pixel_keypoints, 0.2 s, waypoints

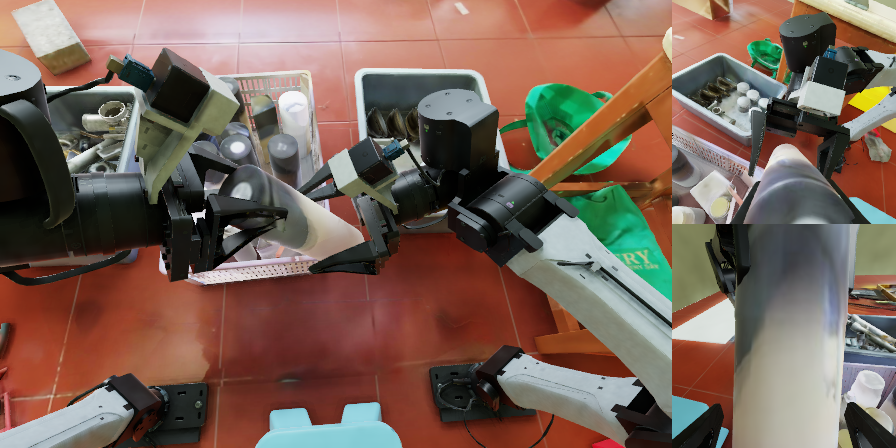R -31 8 387, -94 33 -2, -31 -86 41, 88. L -67 -23 312, 81 -12 57, 49 68 -55, 46. Camera 717, 4 -39 -92

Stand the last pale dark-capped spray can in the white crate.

R599447522519561522490442531 L233459433407432486397409404
